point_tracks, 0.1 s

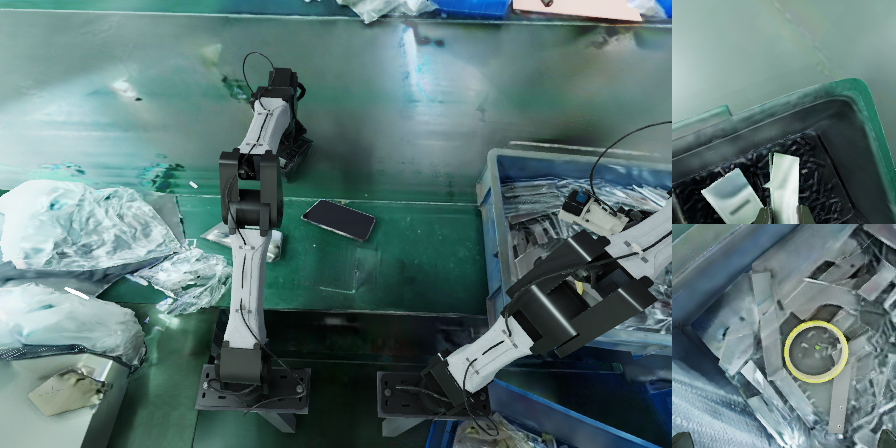R 445 58 701, -12 34 93, 68 -65 33, 92. L -135 -200 1043, -10 18 98, 77 -61 19, 14. Camera 835, 0 -53 -85
0: (651.0, 236.0, 0.589)
1: (576.4, 279.8, 0.683)
2: (607.0, 236.0, 0.719)
10: (282.1, 127.5, 0.925)
11: (288.8, 143.0, 1.046)
12: (278.4, 150.6, 1.040)

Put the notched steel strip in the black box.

0: (650.8, 235.9, 0.589)
1: (576.2, 279.8, 0.683)
2: (607.0, 235.8, 0.720)
10: (286.0, 130.0, 0.936)
11: (289.8, 147.0, 1.055)
12: (283.6, 151.3, 1.051)
